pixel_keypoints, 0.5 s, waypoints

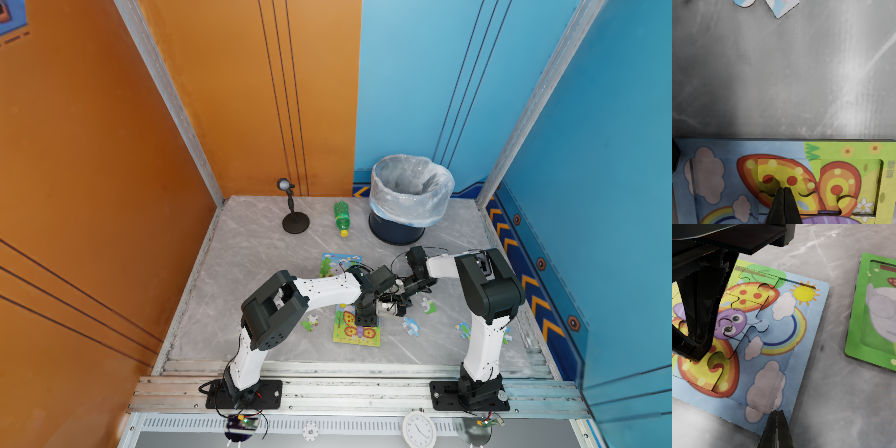R 149 257 926, -80 51 32, -23 -75 62, 0. L 110 302 879, 24 64 73, -11 77 -63, 0. Camera 897, -1 -64 -77

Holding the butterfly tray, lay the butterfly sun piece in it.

R579585468547613473545604473 L512614435529640436530631436
